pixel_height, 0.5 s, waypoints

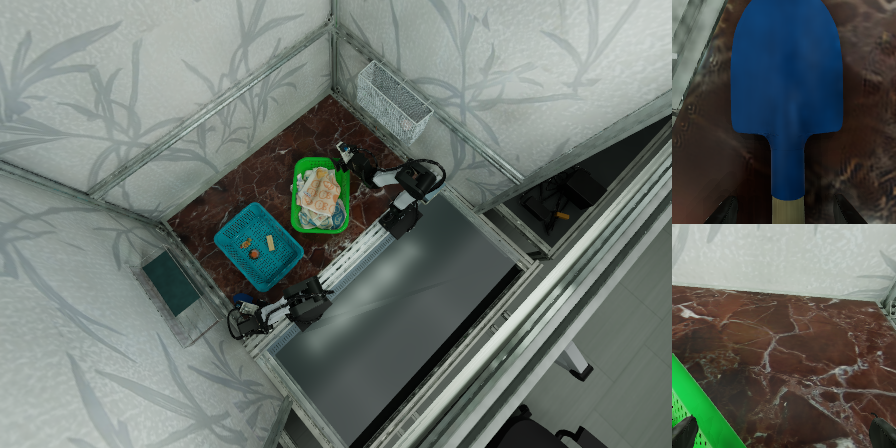R 15 1171 636, -60 32 73, 75 -9 66, 92. L -352 1286 -80, -41 90 17, 38 -1 93, 51. Camera 1302, 0 97 24, 100 0 0

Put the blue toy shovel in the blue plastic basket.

R339153132500500500500 L259309014498500499449
